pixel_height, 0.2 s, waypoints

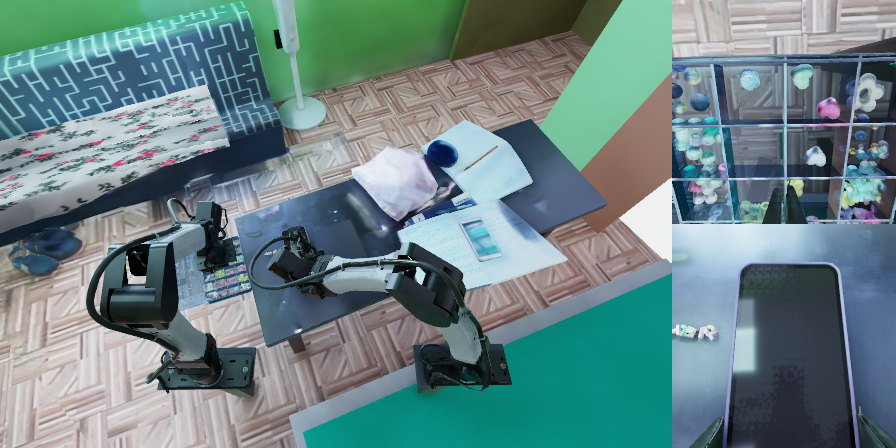R -97 892 414, -19 74 64, 95 -2 31, 73. L -329 925 424, -7 99 16, 95 2 31, 2. Camera 926, 0 86 51, 100 0 0

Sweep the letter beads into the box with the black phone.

R303268006499498498459 L222263001500500500498
